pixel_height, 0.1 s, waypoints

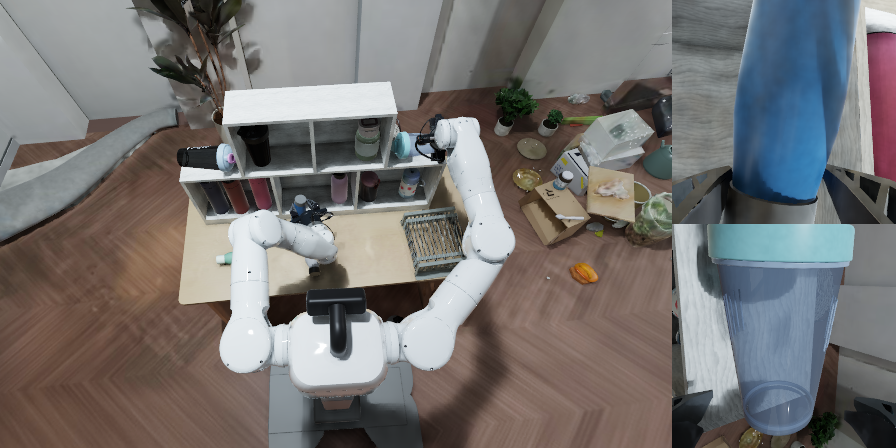R 330 952 865, -1 80 60, -8 -60 79, 79. L -136 1184 768, -39 30 87, -91 0 -41, 46. Camera 1361, 0 87 50, 100 0 0

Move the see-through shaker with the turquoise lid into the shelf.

R430144367498502501501 L300203175499500500455
